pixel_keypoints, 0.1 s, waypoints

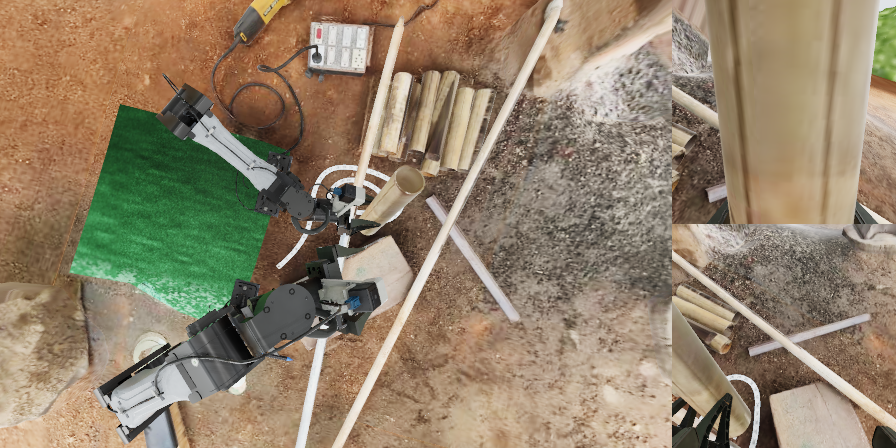R 50 92 439, 84 -19 51, 25 97 -4, 92. L 95 -26 613, 100 6 0, -5 94 -34, 57. Camera 957, 0 -5 -100

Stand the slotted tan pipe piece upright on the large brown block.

R465616501521532502536627500 L495501509544518515545496485
